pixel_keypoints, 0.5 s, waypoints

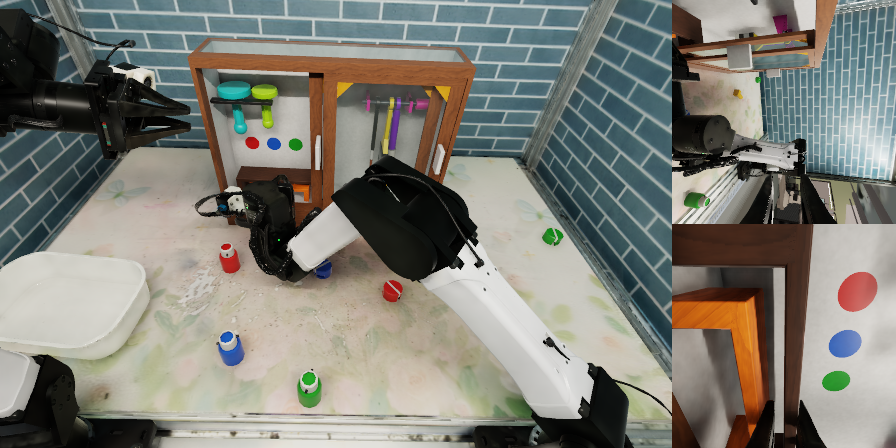R -114 -88 724, 2 -66 75, 2 -75 -66, 15. L -202 -138 446, 95 0 33, 23 -70 -67, 22. Camera 522, 3 -74 -68

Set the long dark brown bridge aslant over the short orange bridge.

R436490490446446493445421486 L235327499344320500347363499
